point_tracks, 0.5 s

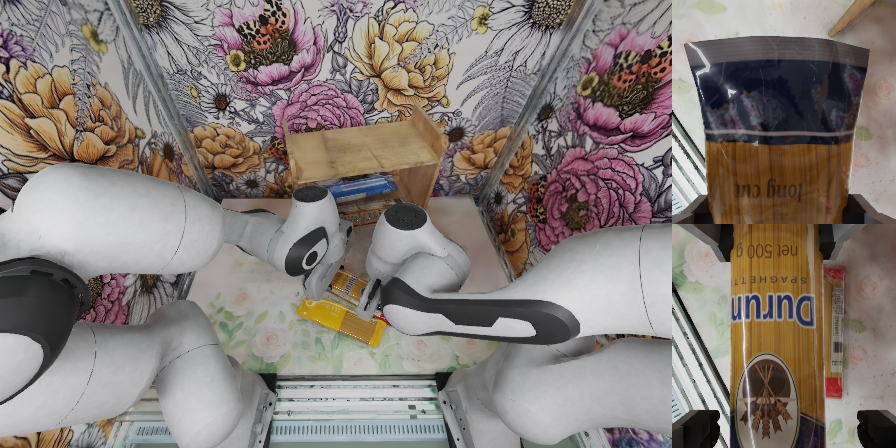R 101 161 697, -6 62 78, 47 -67 57, 76. L -4 138 746, 16 70 69, 46 -68 57, 56. Camera 881, 0 -65 -76
0: (386.6, 264.7, 0.603)
1: (369.0, 306.1, 0.670)
2: (384.5, 274.4, 0.724)
10: (326.1, 247.1, 0.662)
11: (341.1, 265.6, 0.767)
12: (327.7, 288.3, 0.724)

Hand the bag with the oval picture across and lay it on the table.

0: (389.9, 256.2, 0.576)
1: (372.5, 301.4, 0.640)
2: (388.1, 268.2, 0.697)
10: (309.3, 247.3, 0.667)
11: (323.9, 270.0, 0.766)
12: (309.6, 288.1, 0.726)
